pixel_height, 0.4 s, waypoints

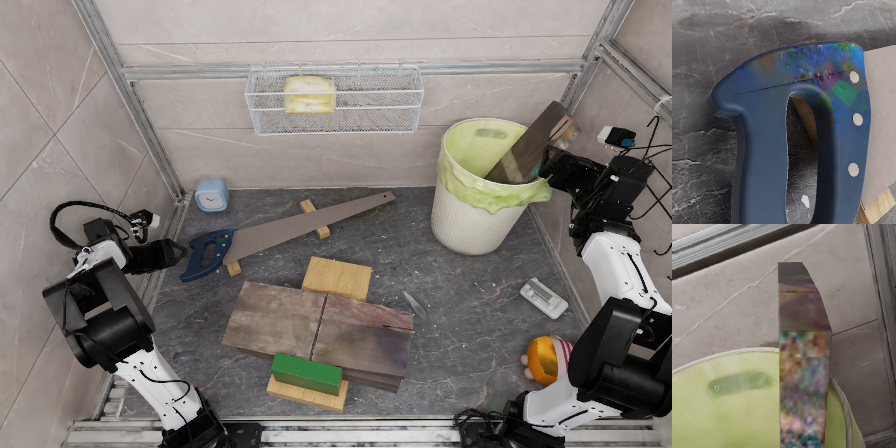R 483 516 614, 7 9 99, 94 33 -9, 81. L -428 763 544, 34 71 62, 91 -42 -2, 44. Camera 876, -1 77 64, 100 2 0

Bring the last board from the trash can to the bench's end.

R568154364503500500499 L176254113500500500499
